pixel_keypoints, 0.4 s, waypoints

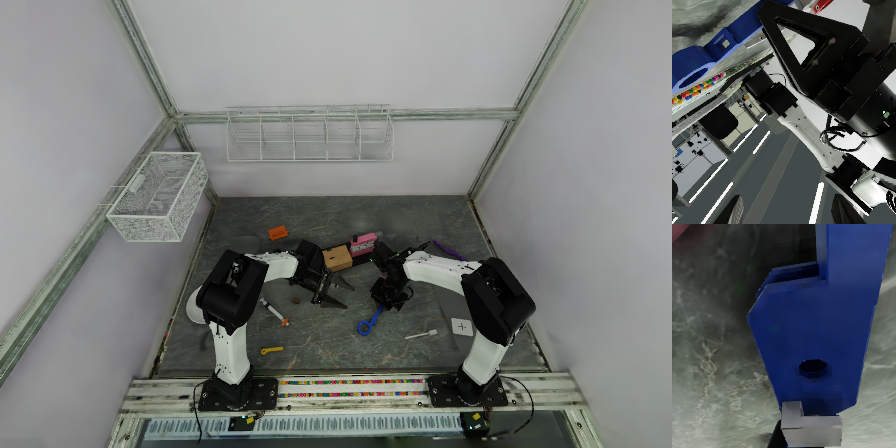R 145 269 871, -19 72 66, 80 51 -31, 10. L 32 213 788, 91 39 -14, 39 -92 -4, 54. Camera 871, 1 -64 -77

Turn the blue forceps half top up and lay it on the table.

R557597506544628500550634503 L474583500517590500505628500
